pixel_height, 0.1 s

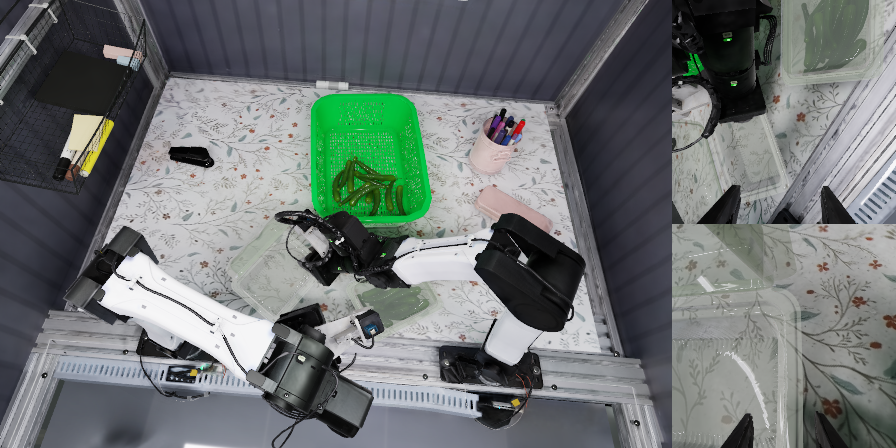R -42 808 354, -65 69 32, 58 17 80, 36. L -15 672 173, 17 79 60, 38 51 -77, 49. Camera 854, 2 88 48, 100 -2 0

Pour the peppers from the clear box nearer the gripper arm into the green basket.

R308255053501500500501 L318324182500500500501
